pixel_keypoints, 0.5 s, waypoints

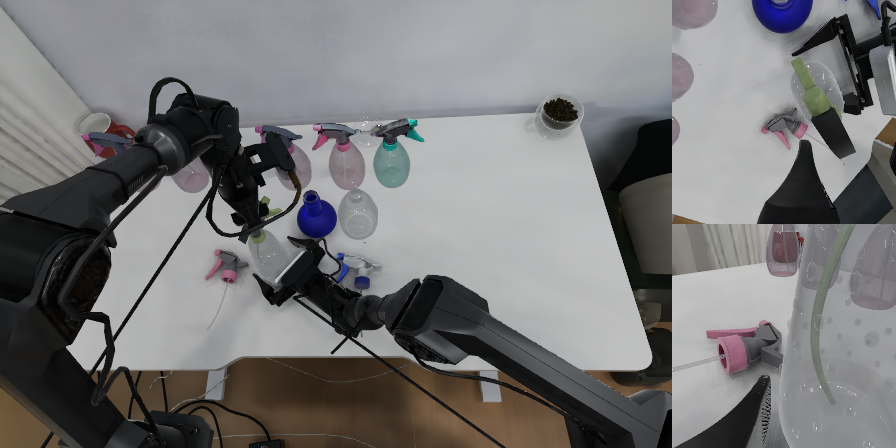R -127 74 904, -73 -41 56, 63 -71 30, 99. L -143 -22 722, 7 47 88, 44 78 -45, 54. Camera 850, -10 -46 -88

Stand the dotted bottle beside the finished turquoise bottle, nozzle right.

R480595500420586499460521501 L394417497426504497404455498
